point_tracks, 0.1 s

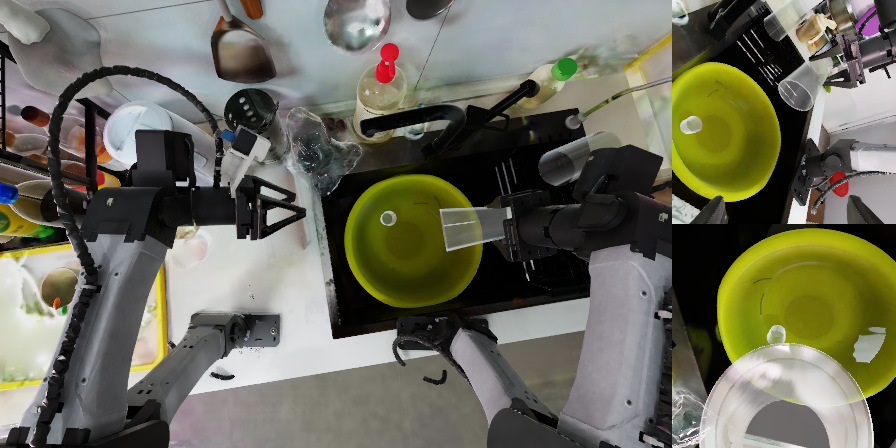R 291 -1 543, -15 -5 99, 19 98 7, 63. L -68 -31 476, 93 -4 35, 34 42 -84, 66. Camera 873, -2 -13 -99
0: (553.6, 227.4, 0.424)
1: (493.0, 200.9, 0.540)
2: (499.8, 245.9, 0.546)
10: (211.3, 206.1, 0.434)
11: (299.3, 215.6, 0.440)
12: (287.5, 195.4, 0.512)

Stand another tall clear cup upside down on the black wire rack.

0: (590.2, 226.2, 0.407)
1: (536.0, 203.1, 0.522)
2: (541.2, 226.1, 0.528)
10: (240.9, 215.4, 0.459)
11: (319.6, 225.2, 0.505)
12: (294.8, 205.7, 0.564)
